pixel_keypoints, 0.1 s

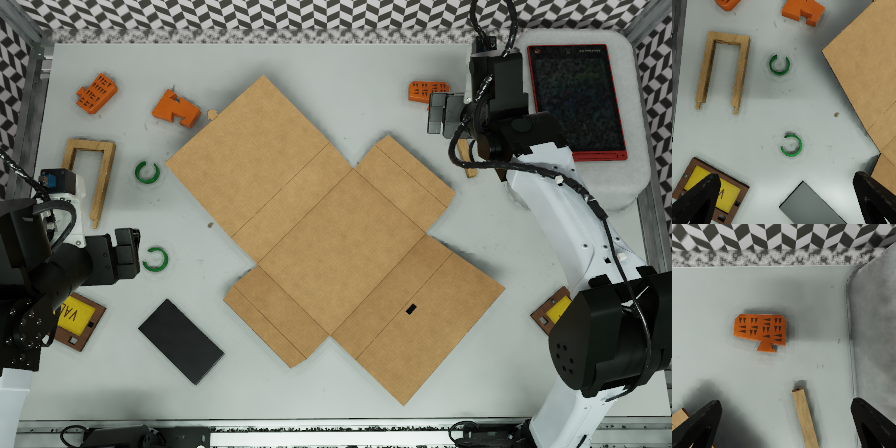R 214 -194 816, 0 -39 92, 100 0 0, 92. L -327 19 677, -3 -32 95, 100 -4 2, 92. Camera 851, 1 -25 -97

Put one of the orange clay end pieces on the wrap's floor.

R623340541576316533641318533 L222573500
